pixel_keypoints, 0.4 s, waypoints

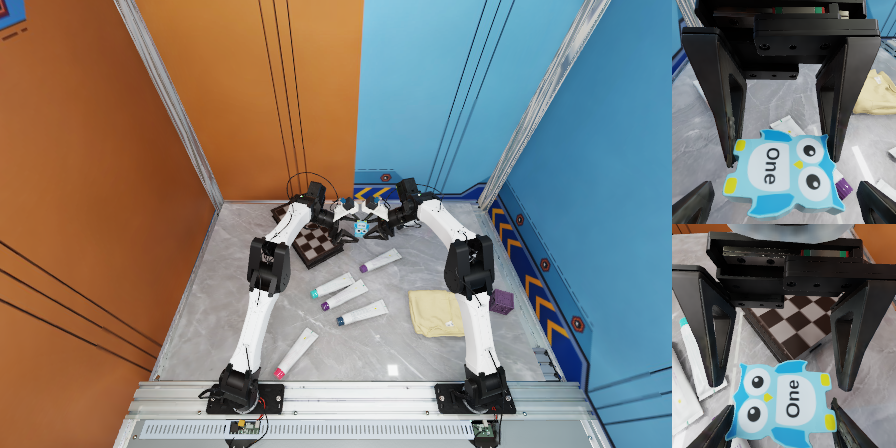R 105 15 973, -83 32 46, 7 -75 65, 67. L 69 18 978, 91 33 24, -9 73 -68, 96. Camera 896, -1 -65 -76

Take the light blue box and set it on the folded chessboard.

R562489499530514514530499486 L488489495519525496520487495
